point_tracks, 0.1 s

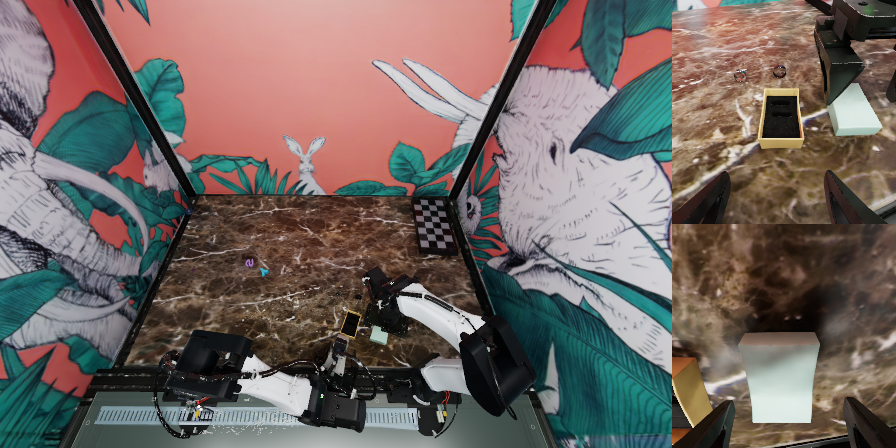R 143 316 826, 0 65 76, 95 23 -19, 75. L 16 356 773, 29 -38 88, 94 26 -19, 70. Camera 874, 1 -64 -77
0: (389.1, 312.1, 0.735)
1: (367.9, 323.5, 0.836)
2: (399.1, 333.0, 0.817)
10: (328.6, 388.0, 0.668)
11: (357.0, 355.1, 0.765)
12: (326.9, 343.9, 0.782)

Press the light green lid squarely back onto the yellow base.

0: (387.4, 312.0, 0.746)
1: (366.1, 322.4, 0.847)
2: (397.0, 332.3, 0.829)
10: (328.6, 388.0, 0.668)
11: (356.9, 355.1, 0.765)
12: (326.9, 343.9, 0.782)
